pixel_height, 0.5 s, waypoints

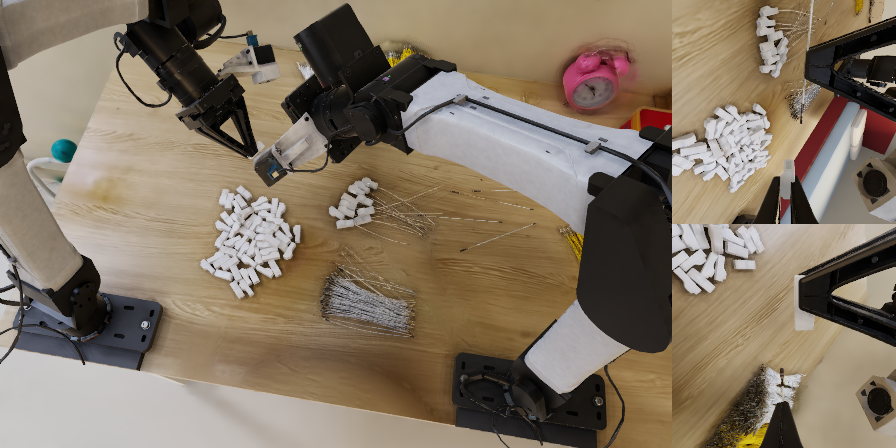R -45 558 399, -45 78 43, -58 -62 52, 0. L -119 559 361, 57 66 -48, 51 -75 -42, 9. Camera 704, 0 91 41, 100 0 0

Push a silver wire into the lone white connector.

R292122157503497504499 L247148152499500499491
